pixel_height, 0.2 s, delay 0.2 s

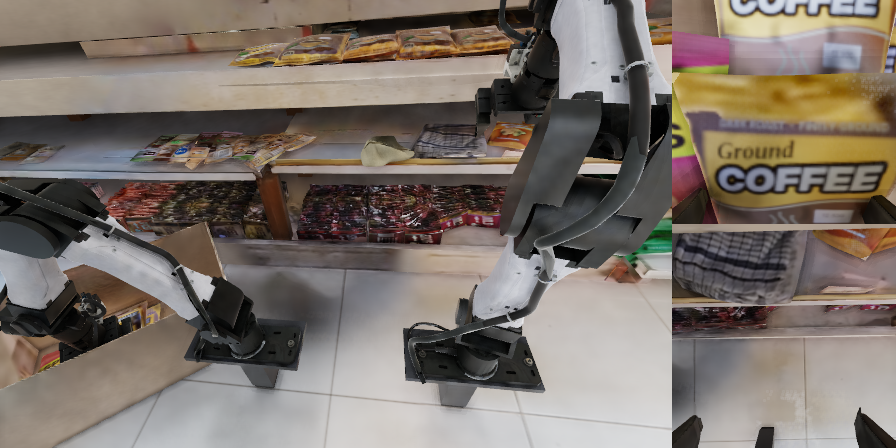R 288 249 512, 7 88 47, 99 -1 -15, 92. L -586 656 339, -14 97 17, 86 3 51, 91. Camera 736, -5 66 75, 100 7 0

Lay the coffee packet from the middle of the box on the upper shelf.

R507131486 L121355059500500494501
